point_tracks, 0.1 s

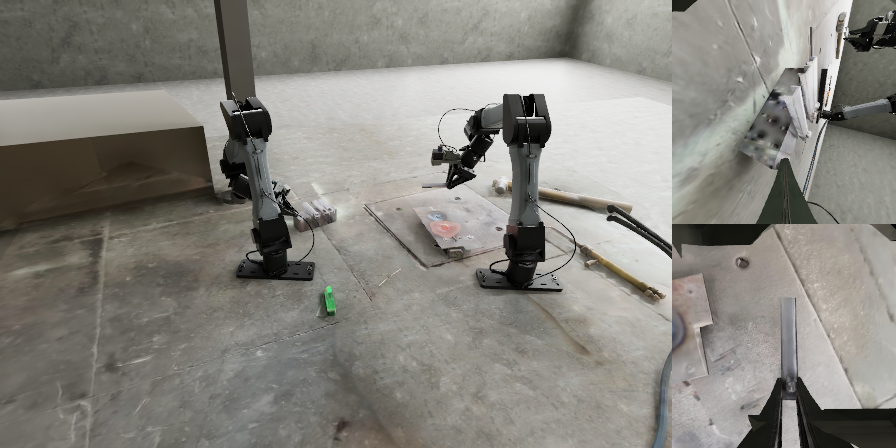R 375 -130 1386, -43 71 56, 4 -60 80, 15. L -123 -32 1254, 86 46 20, 50 -71 -49, 0. Camera 675, 0 -85 -52
0: (471.9, 155.5, 1.319)
1: (450.6, 187.5, 1.372)
2: (448.7, 181.8, 1.400)
10: (258.6, 194.1, 1.229)
11: (296.3, 210.8, 1.249)
12: (293.3, 215.7, 1.259)

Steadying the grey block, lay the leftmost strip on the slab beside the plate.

0: (470.9, 160.3, 1.326)
1: (448.9, 191.0, 1.379)
2: (447.8, 188.0, 1.395)
10: (257.5, 197.4, 1.228)
11: (294.0, 216.7, 1.244)
12: (290.7, 221.5, 1.253)
